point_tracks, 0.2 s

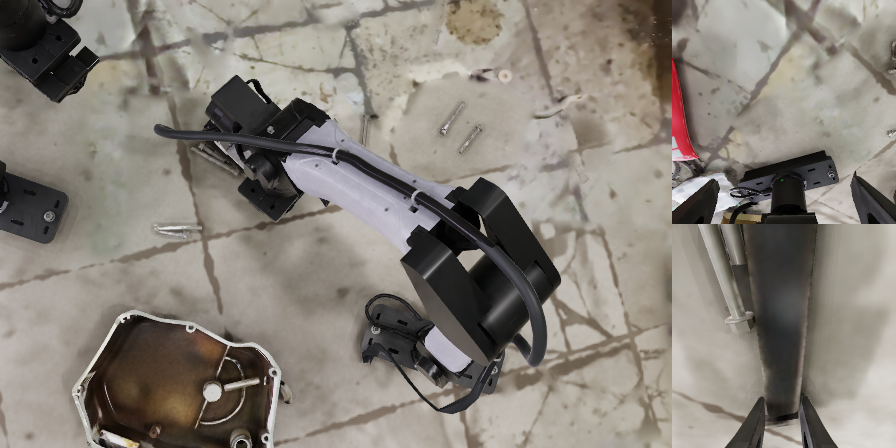R -78 -47 871, -13 14 98, 61 -77 19, 22. L -320 -182 688, -17 10 98, 76 64 7, 91. Camera 874, 18 -10 -98
0: (283.8, 170.9, 0.753)
1: (269.4, 201.7, 0.867)
2: (288.8, 178.4, 0.875)
10: (2.0, 8.0, 0.570)
11: (80.6, 89.6, 0.692)
12: (-1.1, 21.8, 0.684)

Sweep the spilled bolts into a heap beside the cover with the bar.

0: (267.1, 185.3, 0.745)
1: (262.0, 208.3, 0.861)
2: (268.7, 195.3, 0.864)
10: (1.8, 8.1, 0.570)
11: (80.9, 89.8, 0.692)
12: (-1.3, 21.6, 0.684)
